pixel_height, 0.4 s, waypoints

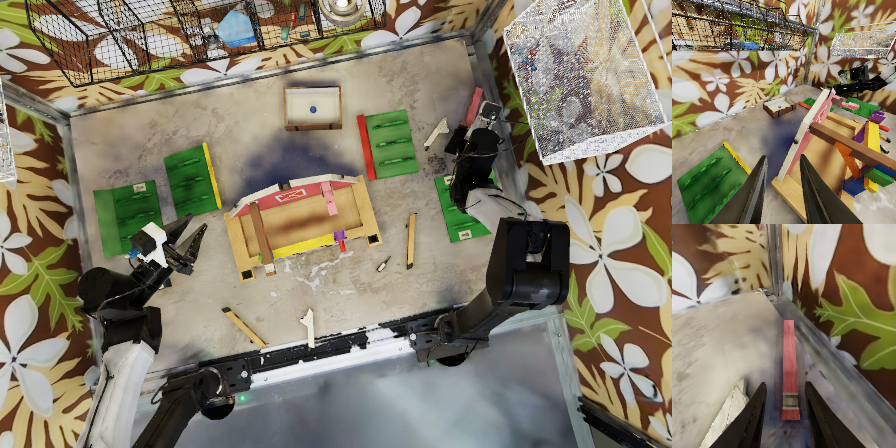R 343 821 319, 25 51 82, 96 0 -29, 38. L -282 659 54, 58 17 80, 81 -7 -58, 34. Camera 867, 0 100 8, 100 0 0

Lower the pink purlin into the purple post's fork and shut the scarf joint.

R470122018500501499501 L195224208500500500500
